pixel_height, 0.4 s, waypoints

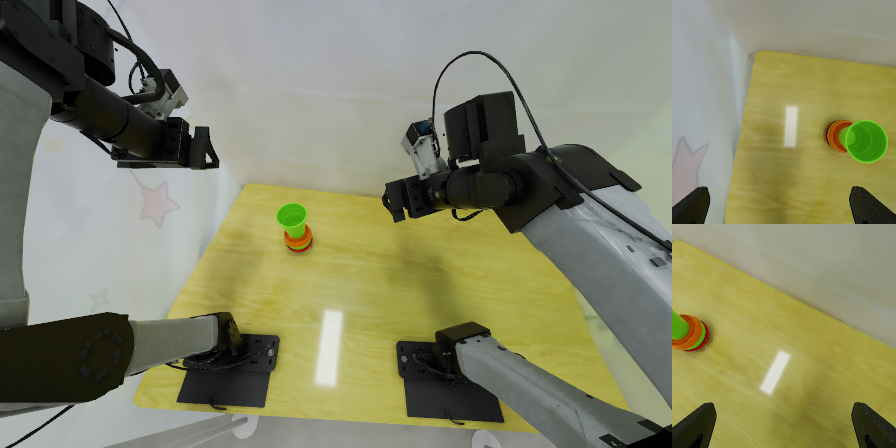R 133 343 305, -26 75 60, 93 4 35, 92. L -272 267 327, 3 88 48, 100 0 -6, 92. Camera 575, -2 82 57, 100 3 0

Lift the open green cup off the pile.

R331222158525452515500
